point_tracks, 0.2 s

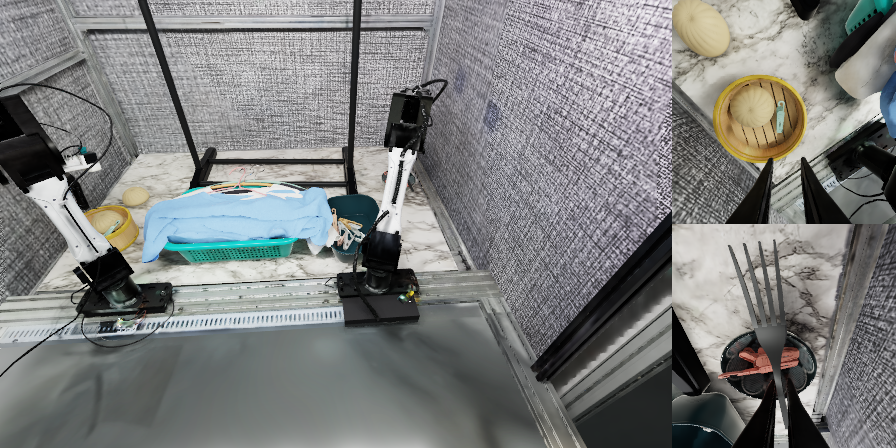R 230 -184 1088, -1 76 65, 100 -1 4, 10. L -663 -51 827, 24 62 74, 86 22 -46, 26. Camera 669, 0 -75 -66
0: (409.4, 137.0, 1.009)
1: (399.2, 169.9, 1.087)
2: (408.1, 169.9, 1.088)
10: (36.8, 169.4, 0.738)
11: (84.5, 206.0, 0.817)
12: (75.8, 202.6, 0.838)

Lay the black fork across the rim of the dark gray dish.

0: (407.2, 140.2, 1.023)
1: (398.8, 172.5, 1.101)
2: (404.5, 172.5, 1.102)
10: (36.8, 169.4, 0.738)
11: (84.5, 206.0, 0.816)
12: (75.8, 202.5, 0.838)
